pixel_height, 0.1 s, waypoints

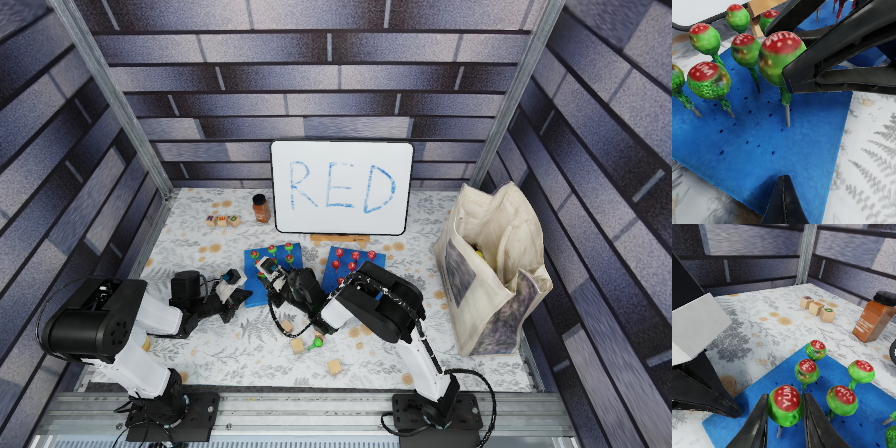R -202 781 462, -78 22 59, 58 -10 81, 27. L -255 843 435, 68 50 54, 60 5 -80, 0. Camera 873, 0 77 64, 100 0 0

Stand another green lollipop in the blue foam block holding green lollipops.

R265276083499500499473 L248299019492498502500
